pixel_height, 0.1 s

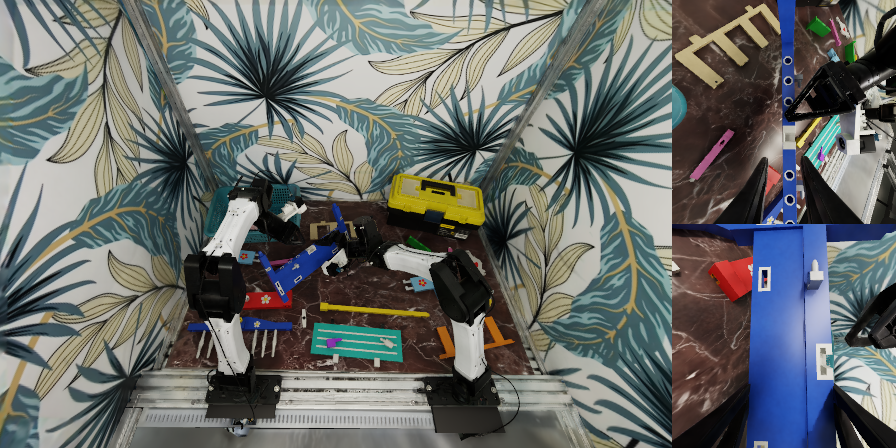R -29 765 497, -89 43 16, -34 -85 41, 78. L -105 697 498, 62 78 5, 64 -47 -61, 36. Camera 893, 2 78 63, 100 -2 0

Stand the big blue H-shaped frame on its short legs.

R323253128500500500459 L300243191495502498501
